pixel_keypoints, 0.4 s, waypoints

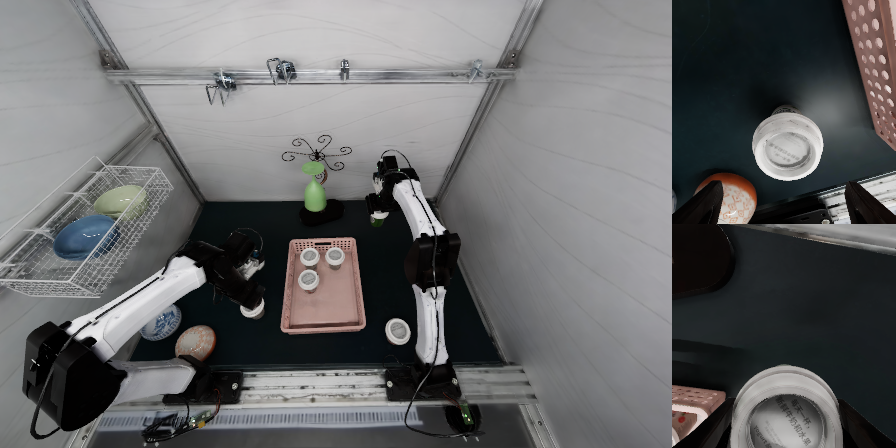R 162 -54 857, -6 30 95, 99 -12 10, 71. L -273 220 685, 2 60 80, 92 31 -25, 85. Camera 794, 0 -65 -76

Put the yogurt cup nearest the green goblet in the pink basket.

R542476450524496458545493456 L401594552430626543401605546
